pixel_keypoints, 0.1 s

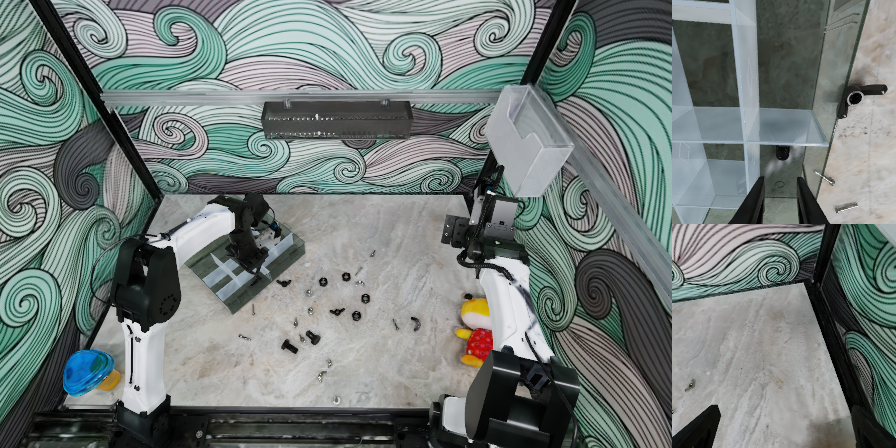R 325 12 799, 16 -17 97, 98 15 -14, 92. L -234 126 931, 0 65 76, 78 47 -41, 22. Camera 866, -1 -64 -76

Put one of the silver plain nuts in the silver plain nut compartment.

R647523500 L407528440426567455418558452
